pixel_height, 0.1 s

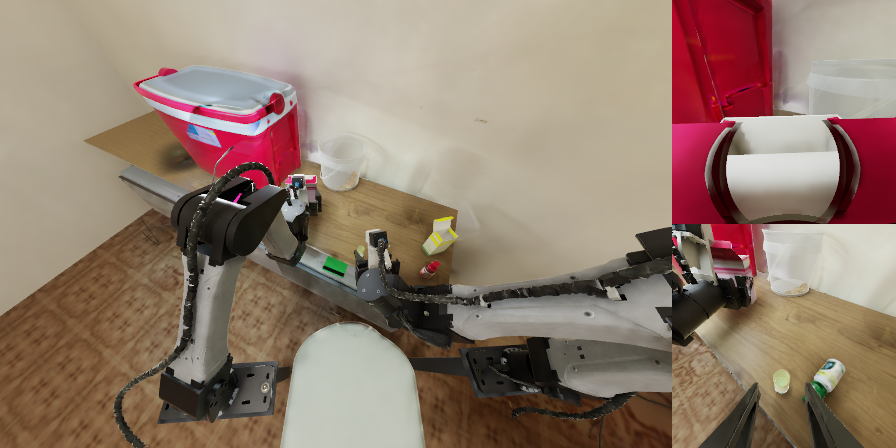R 89 447 230, -21 40 89, 97 0 23, 46. L -98 451 465, -2 2 100, 100 2 1, 82. Camera 511, 2 81 58, 100 -3 0

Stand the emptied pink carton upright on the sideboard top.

R365253064500500500499 L304190060500500500499
